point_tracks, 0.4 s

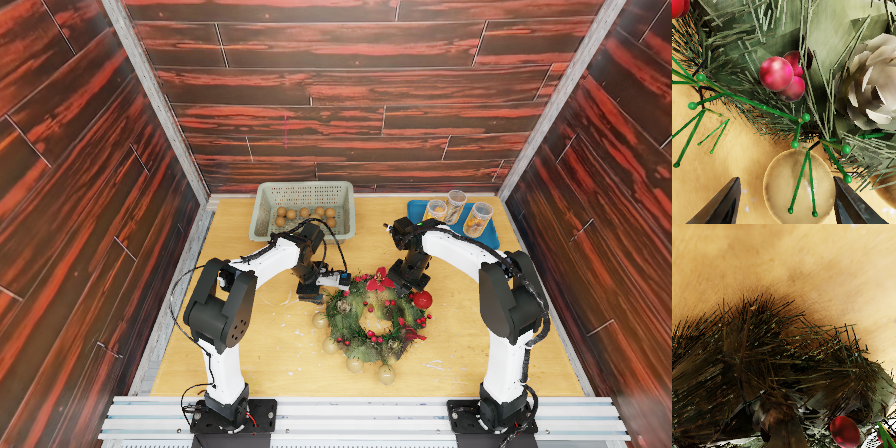R 186 201 903, -16 76 63, 79 48 -38, 0. L -42 200 923, 33 62 71, -16 78 -61, 66. Camera 892, -1 -64 -77
0: (413.6, 265.8, 0.827)
1: (397.5, 291.8, 0.907)
2: (403.5, 295.7, 0.899)
10: (305.7, 270.9, 0.838)
11: (319.0, 305.6, 0.897)
12: (324.6, 279.1, 0.949)

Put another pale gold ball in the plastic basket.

0: (412.0, 271.1, 0.850)
1: (398.1, 296.4, 0.930)
2: (404.2, 300.2, 0.921)
10: (306.0, 273.8, 0.840)
11: (319.4, 309.3, 0.894)
12: (325.1, 283.1, 0.949)
